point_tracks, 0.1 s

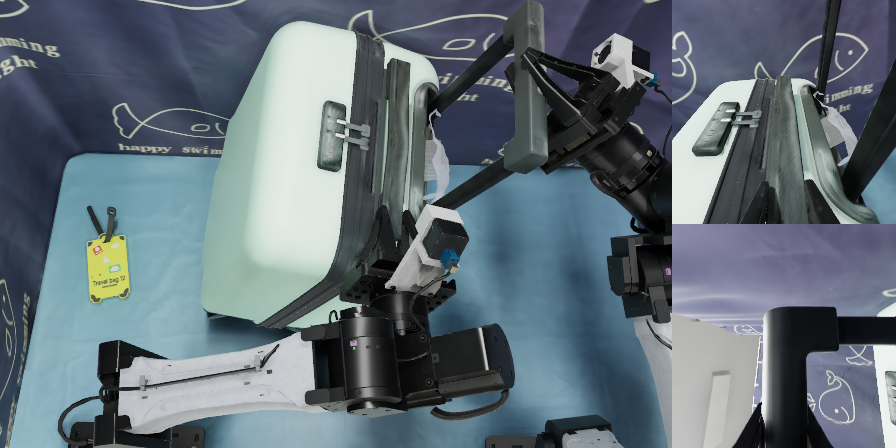R 175 -144 617, -73 -69 -4, -33 30 90, 25. L 62 -4 712, 0 -86 52, 93 19 32, 26. Camera 1061, 0 -40 -92
0: (618.5, 157.9, 0.621)
1: (540.4, 55.6, 0.597)
2: (512.2, 80.3, 0.637)
10: (399.6, 325.5, 0.650)
11: (412.8, 224.2, 0.719)
12: (374.4, 215.9, 0.704)

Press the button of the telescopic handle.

0: (618.5, 159.2, 0.665)
1: (542.2, 62.5, 0.652)
2: (514.2, 95.3, 0.702)
10: (402.0, 324.2, 0.673)
11: (397.8, 223.8, 0.739)
12: (383.6, 219.2, 0.728)
